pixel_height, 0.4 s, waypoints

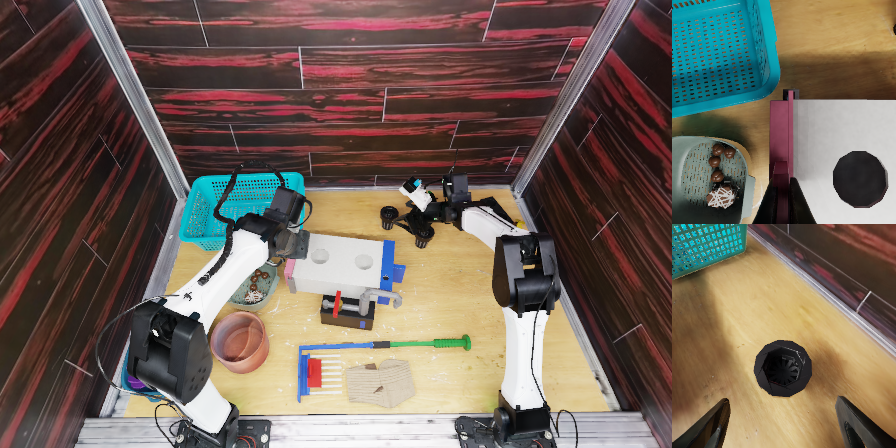R 193 788 678, -67 57 47, 57 0 82, 75. L -115 708 505, 6 86 51, 99 2 -15, 10. Camera 882, -1 78 63, 100 1 0

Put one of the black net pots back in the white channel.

R402213088500500499501 L291252156494500501490
